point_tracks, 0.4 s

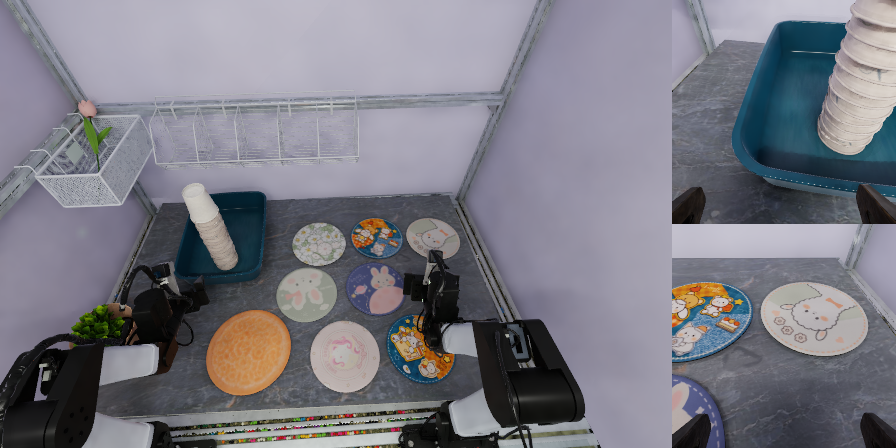R 257 138 860, 12 -41 90, 99 2 -12, 93. L -411 160 824, -17 -46 87, 98 -19 9, 93. Camera 818, 0 -66 -76
0: (434.4, 300.0, 0.752)
1: (406.7, 271.9, 0.867)
2: (447.7, 273.6, 0.853)
10: (170.6, 315.2, 0.720)
11: (205.2, 278.9, 0.829)
12: (162.6, 287.4, 0.819)

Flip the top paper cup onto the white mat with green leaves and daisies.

0: (425.6, 302.0, 0.734)
1: (395.8, 274.4, 0.848)
2: (435.8, 280.3, 0.847)
10: (170.3, 313.4, 0.709)
11: (207.0, 281.3, 0.826)
12: (163.9, 289.4, 0.814)
